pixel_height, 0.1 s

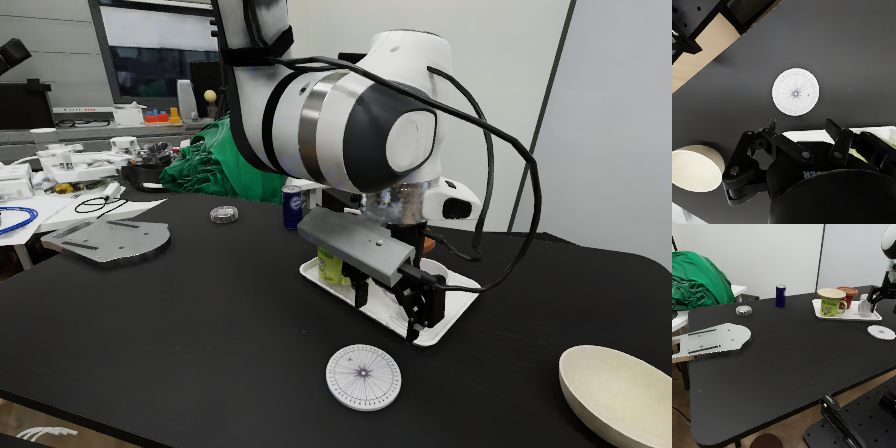R 77 319 352, 1 100 -1, -67 2 74, 88. Camera 392, 1 43 90, 100 -3 0

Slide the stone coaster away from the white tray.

R387341036501501502499
